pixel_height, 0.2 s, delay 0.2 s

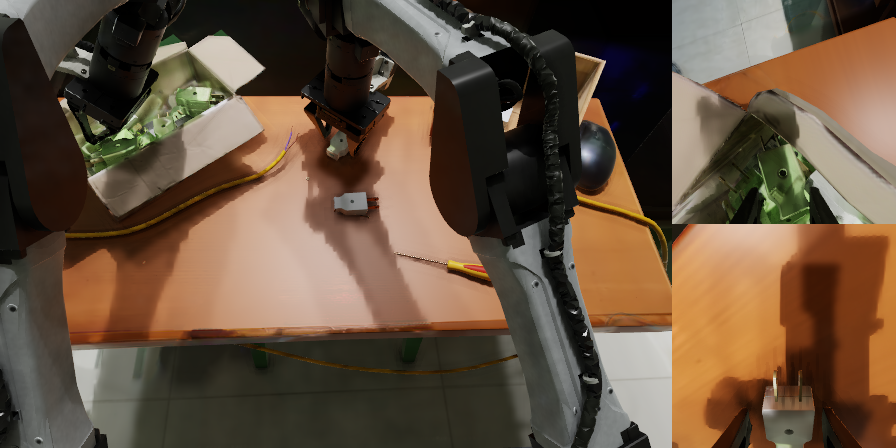R 14 547 422, -6 100 -3, 81 3 -58, 47. L -293 481 386, -53 84 -11, 18 24 95, 33. Camera 564, 1 89 46, 100 -1 0

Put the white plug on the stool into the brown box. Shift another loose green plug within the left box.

R341139018500500500499 L099132078500500503499
